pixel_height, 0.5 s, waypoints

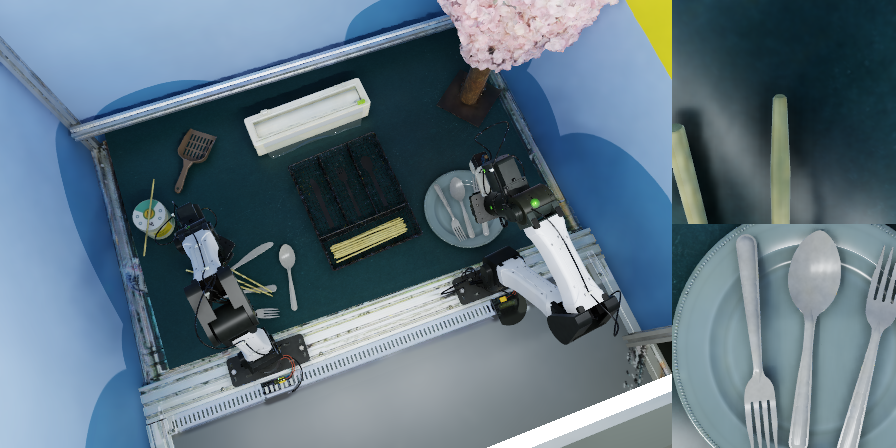R 339 1175 424, -13 92 37, 94 0 33, 22. L -302 1345 314, 2 100 -2, 47 1 88, 15. Camera 1364, 0 95 30, 100 0 0

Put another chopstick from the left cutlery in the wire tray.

R480202189500500500501 L222264011501500500485
